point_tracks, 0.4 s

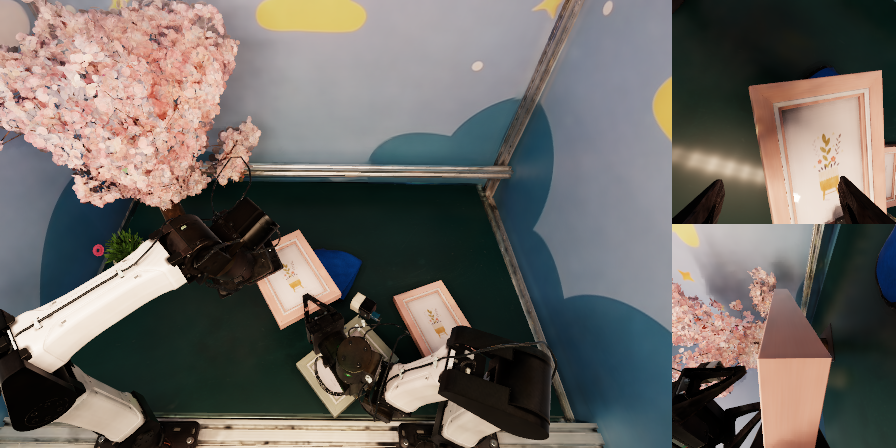R -58 163 760, -51 -66 55, 0 64 77, 19. L -166 97 747, 9 24 97, 89 -45 3, 83. Camera 868, 0 -64 -77
0: (337.8, 351.6, 0.694)
1: (307.9, 297.9, 0.746)
2: (308.9, 306.7, 0.775)
10: (234.0, 263.6, 0.631)
11: (277.8, 260.2, 0.748)
12: (232.4, 283.0, 0.745)

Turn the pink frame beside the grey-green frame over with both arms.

0: (368.4, 342.1, 0.709)
1: (319.7, 306.3, 0.748)
2: (320.2, 310.8, 0.763)
10: (215.6, 263.4, 0.635)
11: (278.0, 251.3, 0.724)
12: (243.1, 279.3, 0.756)
